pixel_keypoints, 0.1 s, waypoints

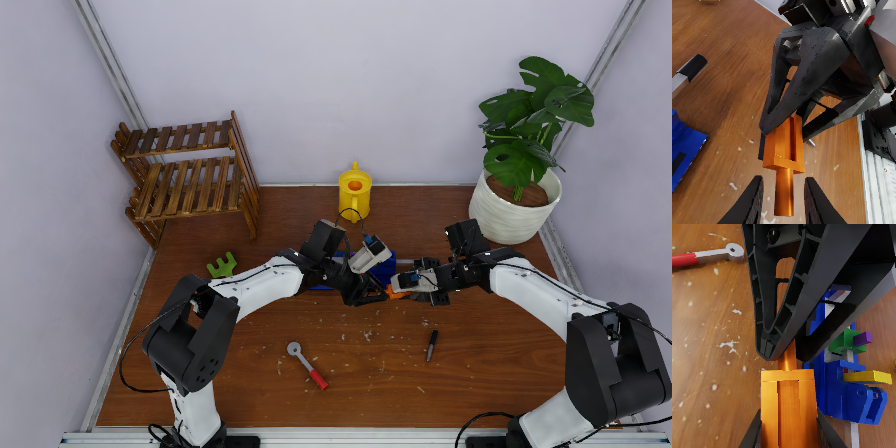R 151 149 847, -73 33 60, -15 -93 32, 32. L 99 151 836, 86 36 36, 20 41 -89, 30. Camera 882, -1 -63 -78

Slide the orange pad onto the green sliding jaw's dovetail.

R615579500568606506566593494 L498576500545605516543597484
